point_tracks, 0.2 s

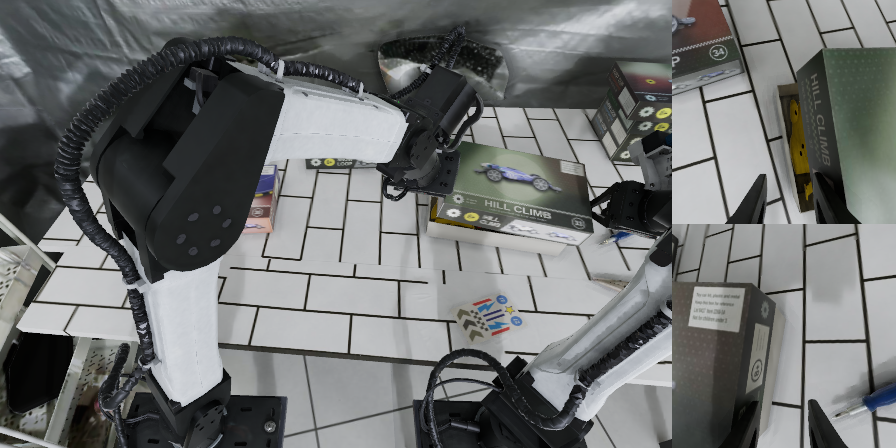R 424 -20 616, -20 -3 98, 96 21 20, 34. L 154 -73 641, 35 10 93, 91 19 -37, 33. Camera 549, -2 -63 -77
0: (679.6, 210.7, 0.499)
1: (585.4, 207.6, 0.611)
2: (612.7, 214.9, 0.622)
10: (417.1, 162.5, 0.529)
11: (444.5, 182.8, 0.631)
12: (412.6, 178.2, 0.650)

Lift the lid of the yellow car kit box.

0: (653.1, 212.8, 0.515)
1: (560.7, 208.5, 0.621)
2: (584.6, 216.4, 0.637)
10: (428.5, 165.5, 0.531)
11: (465.5, 183.4, 0.622)
12: (433.2, 179.4, 0.649)
